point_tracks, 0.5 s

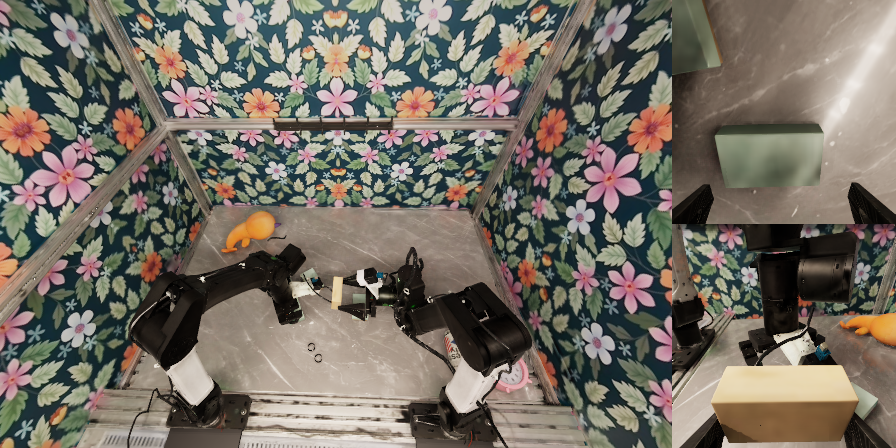R 21 194 762, -99 -1 11, 8 -73 68, 75. L -142 260 853, 11 65 75, 38 67 -63, 92. Camera 853, -3 -67 -74
0: (387.4, 295.7, 0.750)
1: (342.4, 310.3, 0.730)
2: (344.5, 279.3, 0.795)
10: (280.2, 289.6, 0.763)
11: (295.4, 324.1, 0.817)
12: (285.5, 292.8, 0.888)

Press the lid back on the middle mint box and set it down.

0: (387.4, 295.7, 0.750)
1: (342.4, 309.9, 0.731)
2: (344.4, 279.7, 0.794)
10: (281.1, 288.4, 0.771)
11: (295.7, 322.8, 0.826)
12: (285.5, 291.7, 0.897)
